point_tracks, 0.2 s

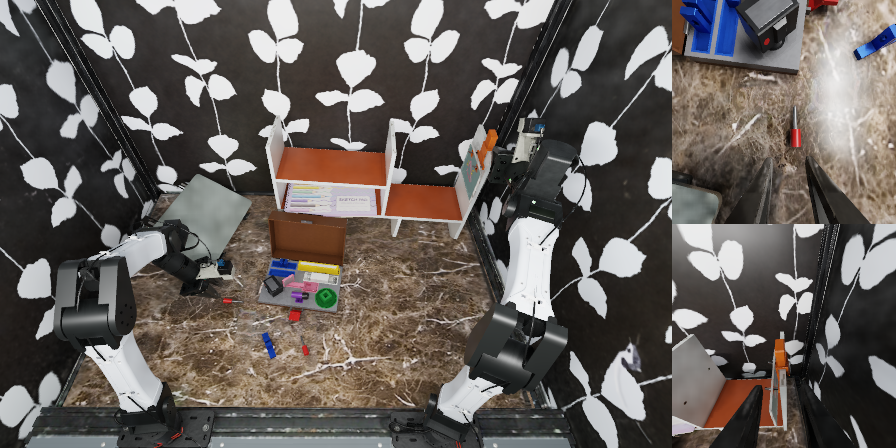R 388 -167 767, 7 -65 76, 100 7 -3, 39. L -330 183 928, 47 58 66, 0 75 -66, 35. Camera 882, 2 -65 -76
0: (523.1, 179.9, 0.676)
1: (491.5, 150.5, 0.768)
2: (517.7, 152.2, 0.766)
10: (184.0, 268.6, 0.848)
11: (215.1, 298.6, 0.909)
12: (219.7, 281.0, 0.946)

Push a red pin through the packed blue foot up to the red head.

0: (523.1, 179.8, 0.676)
1: (491.4, 150.5, 0.768)
2: (517.8, 152.2, 0.766)
10: (181.0, 272.4, 0.846)
11: (213.8, 302.0, 0.905)
12: (218.6, 284.0, 0.942)
